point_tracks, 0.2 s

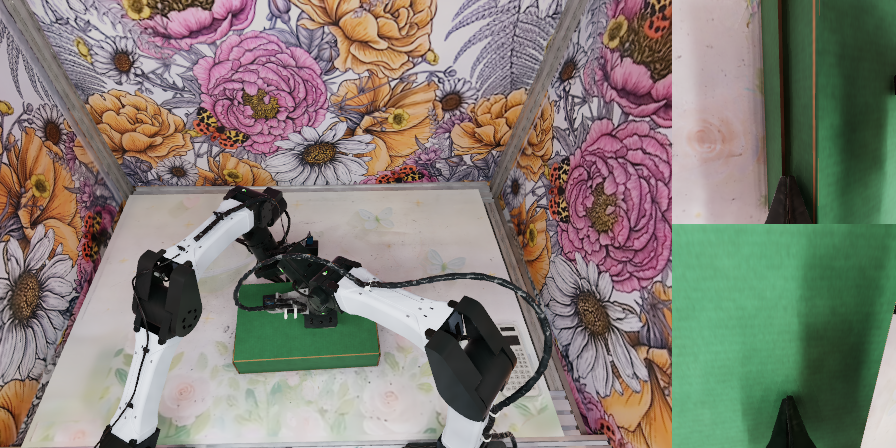R -44 187 866, -15 36 92, -4 -93 35, 0. L -119 142 931, 36 78 51, 3 54 -84, 0. Camera 897, 0 -63 -77
0: (322.4, 298.6, 0.756)
1: (316.3, 312.9, 0.863)
2: (316.1, 303.8, 0.870)
10: (263.3, 245.5, 0.869)
11: (285.8, 286.3, 0.922)
12: (286.5, 280.7, 0.939)

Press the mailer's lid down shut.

0: (323.0, 299.4, 0.759)
1: (317.1, 314.2, 0.866)
2: (316.9, 305.1, 0.873)
10: (252.9, 234.8, 0.841)
11: (279.9, 274.0, 0.901)
12: (280.7, 267.8, 0.917)
